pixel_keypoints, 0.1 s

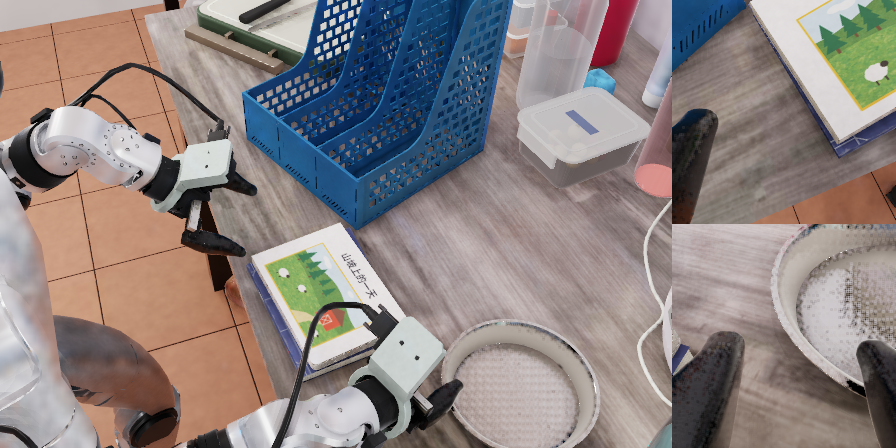R 105 153 761, 66 -18 73, 66 59 -46, 46. L -114 -6 868, 73 40 55, -6 84 -54, 78. Camera 706, 0 -69 -72

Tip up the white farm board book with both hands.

R509775498551674503605722497 L323445499402561504417455494
